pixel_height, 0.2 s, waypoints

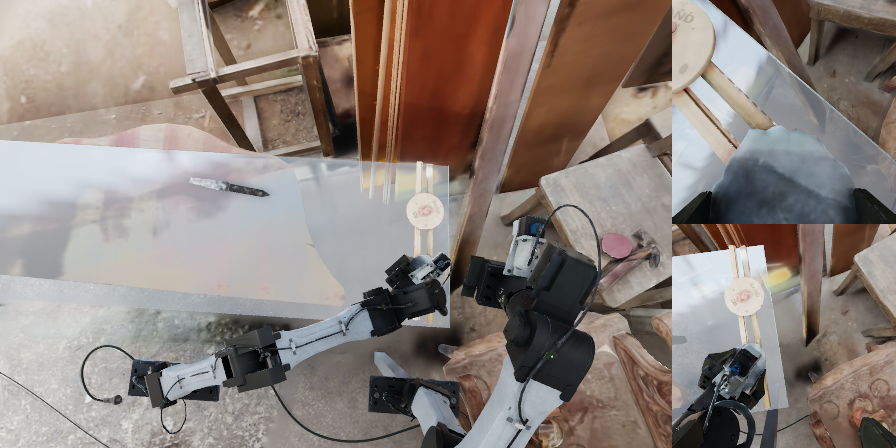R 277 723 64, 10 89 44, 98 -2 -19, 92. L 202 1015 82, 47 76 46, 68 3 -73, 81. Camera 1048, 0 98 20, 100 0 0

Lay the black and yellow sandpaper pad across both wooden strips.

R500270325500500500501 L428273050499500494498
